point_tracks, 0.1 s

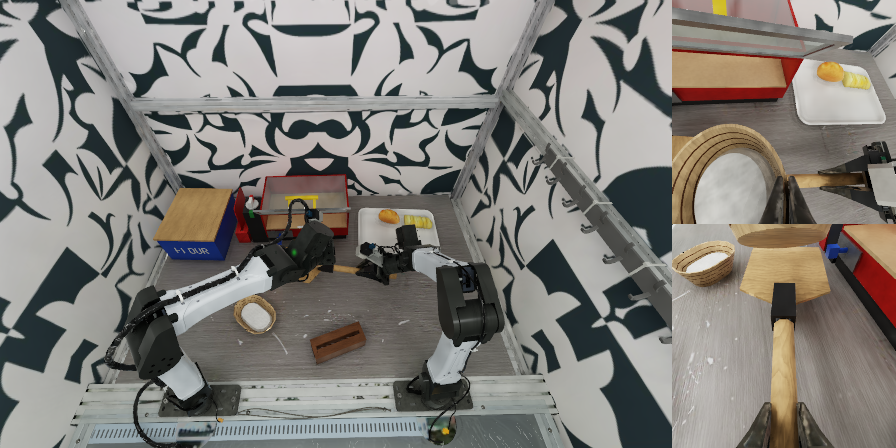R 75 148 906, -84 24 48, 13 -77 63, 19. L -30 60 817, 29 -17 94, 95 -5 -30, 5. Camera 884, 0 -63 -78
0: (395.4, 263.8, 0.849)
1: (359.2, 275.9, 0.894)
2: (360.2, 265.2, 0.918)
10: (309.7, 256.7, 0.705)
11: (329.6, 244.8, 0.814)
12: (321.4, 245.0, 0.821)

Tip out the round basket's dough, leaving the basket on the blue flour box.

0: (395.4, 263.8, 0.849)
1: (359.5, 273.2, 0.900)
2: (360.0, 267.7, 0.913)
10: (310.1, 256.1, 0.703)
11: (329.5, 244.0, 0.812)
12: (322.9, 244.2, 0.818)
